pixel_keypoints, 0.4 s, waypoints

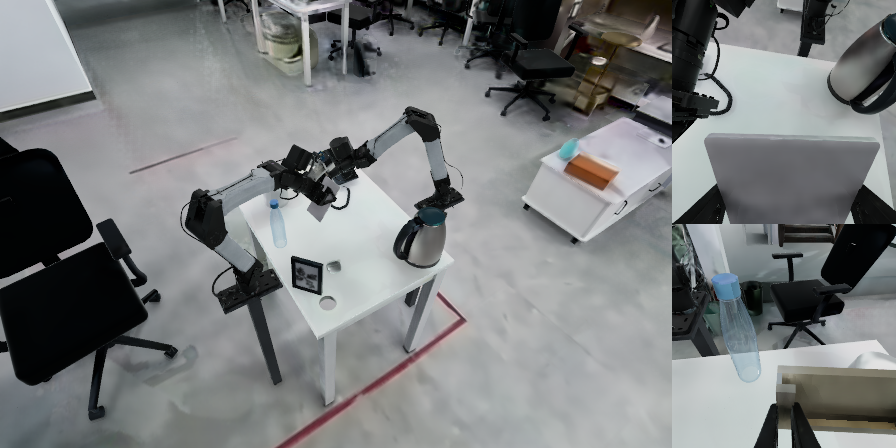R -110 -152 1392, -87 50 0, -39 -68 62, 11. L -35 -105 1243, 61 20 77, 61 51 -61, 86. Camera 1116, 1 -69 -73

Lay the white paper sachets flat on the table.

R478408538454437546452432541 L471462576492495583476478569
